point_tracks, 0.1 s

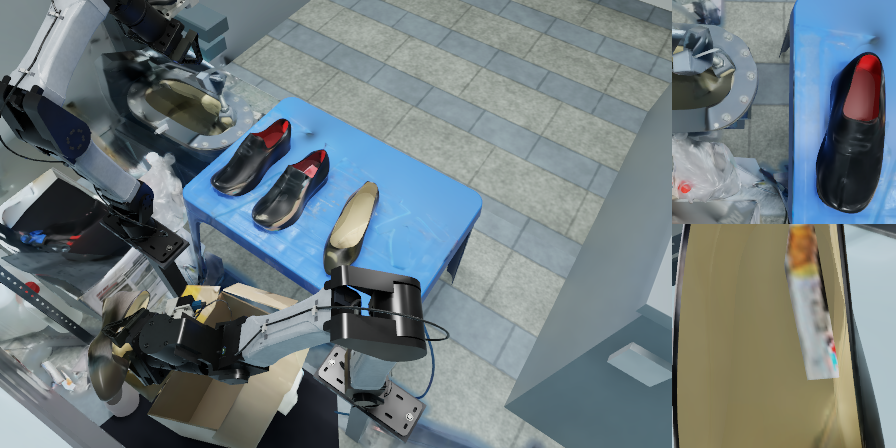R -364 200 785, -91 0 41, 23 83 51, 64. L -319 -357 965, 27 14 95, 83 47 -31, 92. Camera 943, 2 -54 -84
0: (174.0, 350.8, 0.736)
1: (106.6, 325.3, 0.763)
2: (129.9, 360.3, 0.806)
10: (142.1, 18.3, 0.851)
11: (201.0, 60.8, 0.948)
12: (161.6, 41.1, 0.982)

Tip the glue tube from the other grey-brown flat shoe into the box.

0: (185.7, 363.5, 0.759)
1: (127.5, 332.9, 0.793)
2: (135.0, 350.0, 0.817)
10: (142.0, 18.2, 0.851)
11: (201.0, 60.6, 0.948)
12: (161.5, 41.0, 0.982)
